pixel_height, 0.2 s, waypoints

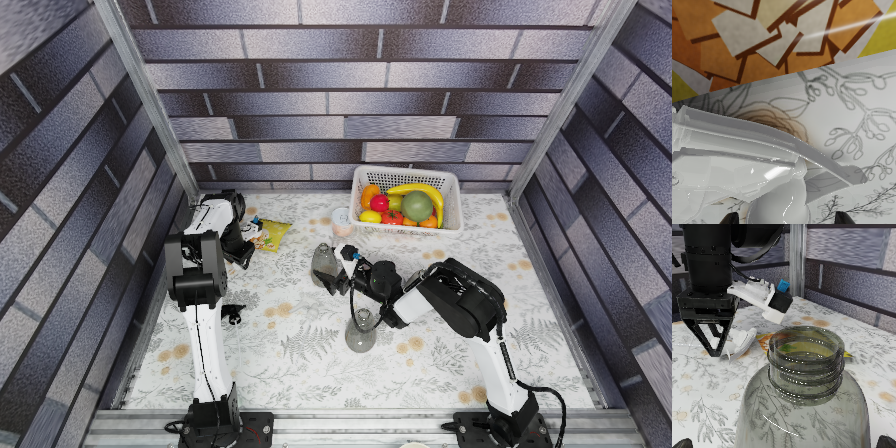R -22 779 504, -84 3 55, 55 0 84, 86. L -290 852 550, -4 100 -6, 87 1 -49, 47. Camera 884, 0 77 63, 100 0 0

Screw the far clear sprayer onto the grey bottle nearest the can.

R325260103499502498499 L239264021499499500499
